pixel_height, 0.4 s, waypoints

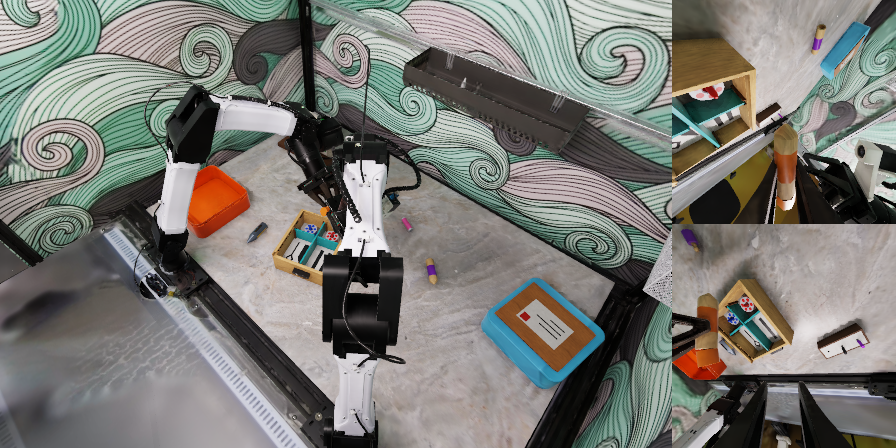R 13 625 485, -19 97 13, 48 21 -85, 34. L -8 663 600, 44 52 -73, 73 -68 -5, 20. Camera 821, 0 77 64, 100 0 0

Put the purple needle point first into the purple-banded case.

R362238182515470492501 L332215148528493506488
